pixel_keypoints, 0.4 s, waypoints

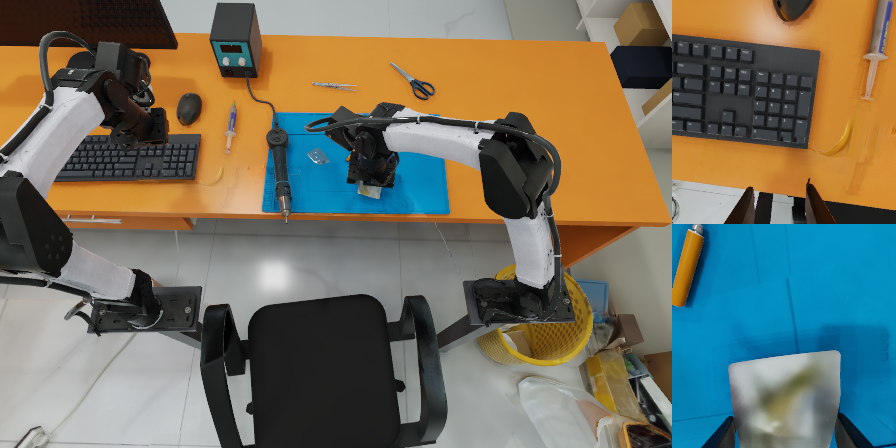R 81 -100 928, 6 25 97, 99 11 -9, 58. L -382 -178 834, -5 10 99, 99 -12 6, 29. Camera 841, 1 -42 -91

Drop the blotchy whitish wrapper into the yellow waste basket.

R537400482525429483541432488 L295345500335374500308377500
